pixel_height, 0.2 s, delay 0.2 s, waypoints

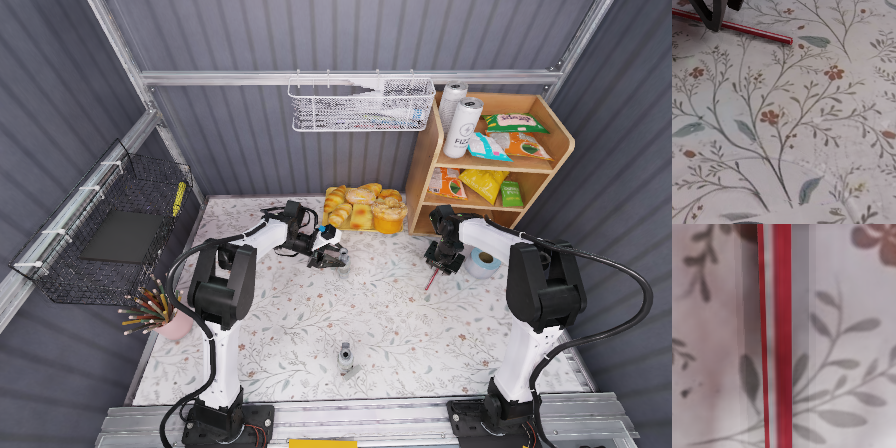R 318 771 453, 8 99 9, 80 -1 -60, 35. L 12 675 437, 92 36 -15, -18 4 -98, 40. Camera 791, -1 77 64, 100 1 0

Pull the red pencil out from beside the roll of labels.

R437270013500500500499 L342257116500500501460
